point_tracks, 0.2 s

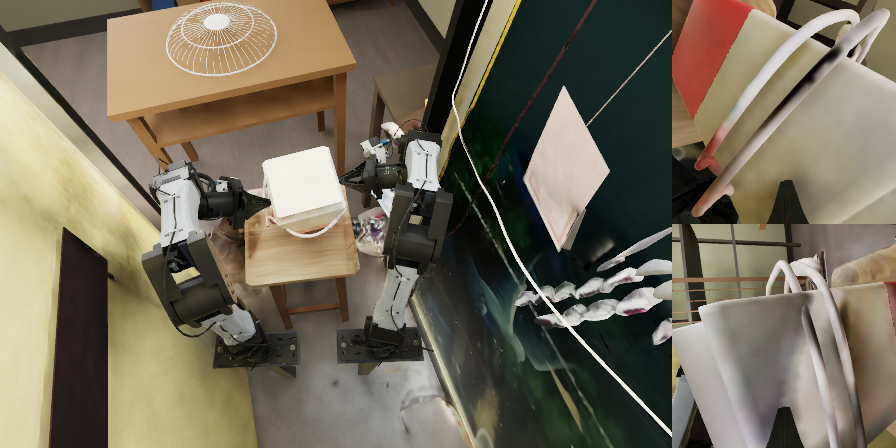R 16 -105 846, -96 4 29, 27 46 85, 0. L -163 -52 835, 84 -9 54, 23 -85 -48, 0. Camera 913, -1 -46 -89
0: (392.8, 176.2, 0.811)
1: (341.6, 177.7, 0.837)
2: (343.7, 182.4, 0.854)
10: (215.4, 205.1, 0.770)
11: (267.8, 198.5, 0.830)
12: (266.6, 205.9, 0.840)

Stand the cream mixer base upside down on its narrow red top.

0: (375.6, 168.9, 0.813)
1: (324.1, 172.3, 0.827)
2: (326.1, 177.4, 0.845)
10: (222.7, 193.0, 0.774)
11: (276.0, 182.9, 0.814)
12: (276.2, 190.6, 0.824)
